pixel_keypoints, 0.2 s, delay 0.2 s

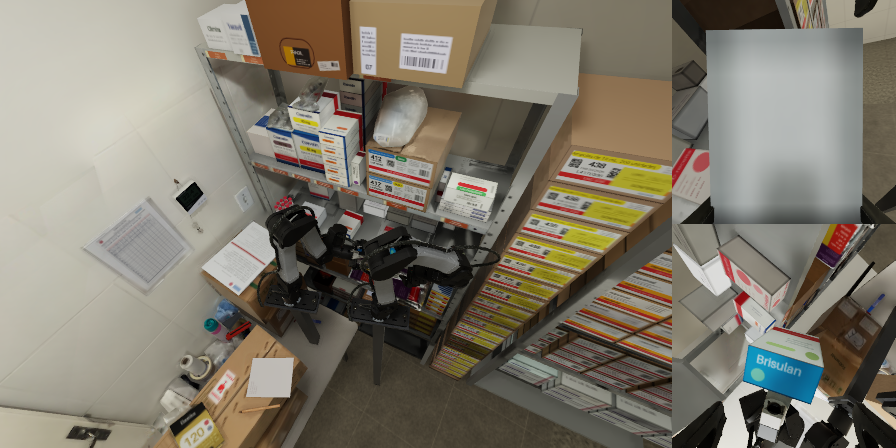R 240 140 1035, -44 -9 89, -12 99 4, 89. L 148 134 1152, 95 23 19, -18 95 -24, 73. Camera 1078, -11 -61 -78

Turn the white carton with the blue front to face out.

R590573543564536523558585524 L499541543525566528529537508
